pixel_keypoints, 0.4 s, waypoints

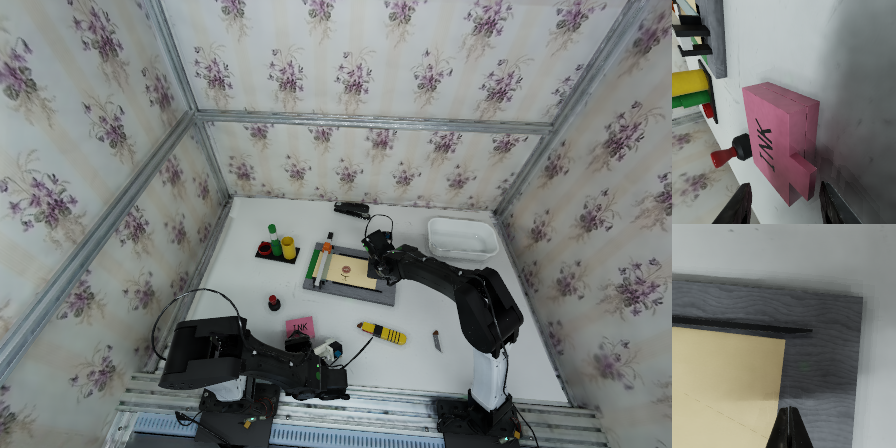R 151 154 962, 5 22 97, 99 10 -7, 0. L -110 338 830, -19 -17 97, 11 98 19, 46. Camera 889, 1 -65 -76

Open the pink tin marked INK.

R549565500 L466704477466677480463649481
